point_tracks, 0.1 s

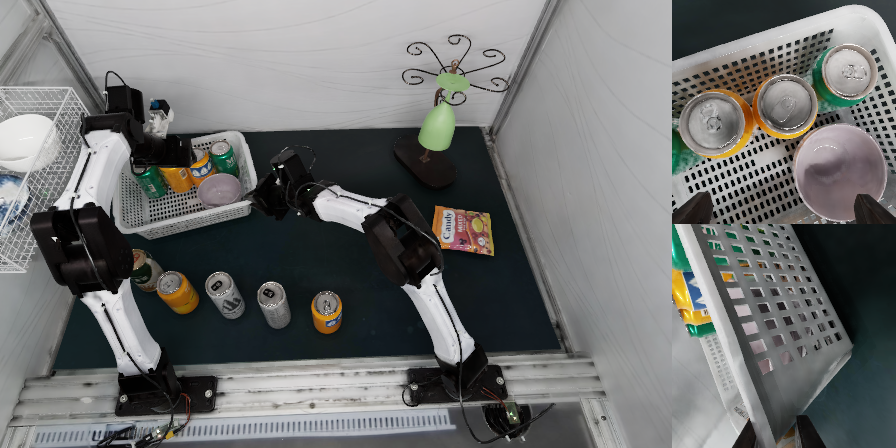R -213 -62 982, -80 2 60, 45 69 56, 17. L -387 -158 943, 12 4 99, 99 2 -12, 82. Camera 892, 0 -54 -84
0: (285.8, 196.0, 0.909)
1: (247.3, 193.7, 0.971)
2: (255.8, 204.6, 0.993)
10: (145.9, 146.9, 0.824)
11: (195.9, 158.6, 0.937)
12: (156.2, 158.6, 0.950)

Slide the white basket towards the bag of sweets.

0: (315.6, 182.6, 0.928)
1: (277.5, 188.1, 0.994)
2: (282.3, 193.2, 1.006)
10: (146.1, 146.9, 0.825)
11: (196.3, 158.5, 0.937)
12: (156.2, 158.6, 0.950)
